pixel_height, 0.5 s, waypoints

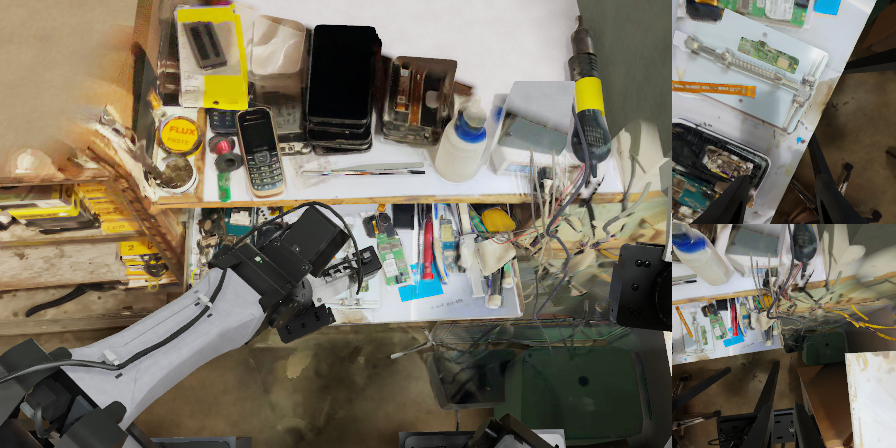R 278 541 129, 4 91 41, 99 0 -11, 16. L -39 801 153, 18 98 13, 40 5 -91, 50. Camera 877, 0 95 31, 100 0 0

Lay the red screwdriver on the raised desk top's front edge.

R637272336500500500499 L380285087527418470499
